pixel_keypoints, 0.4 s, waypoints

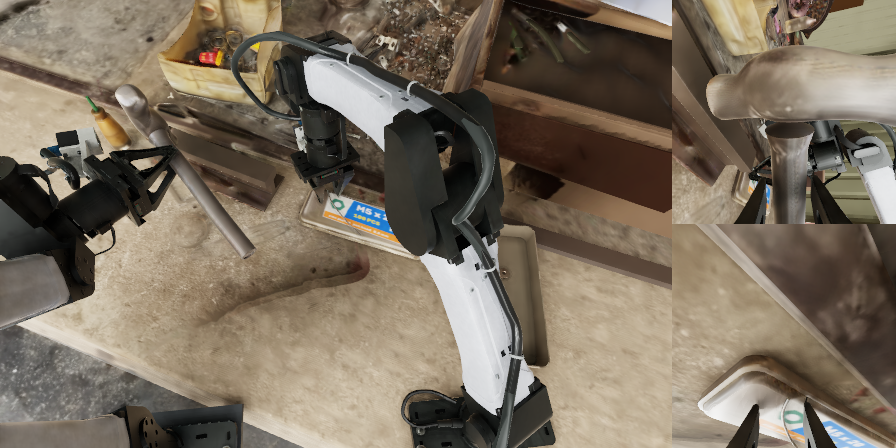R -14 -56 629, 6 61 79, 89 -38 23, 29. L -241 -92 499, 59 -64 50, 25 -45 -86, 29. Camera 562, 4 -46 -89

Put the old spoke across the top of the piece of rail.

R489381507490462509499456499 L257482500334400526336412476
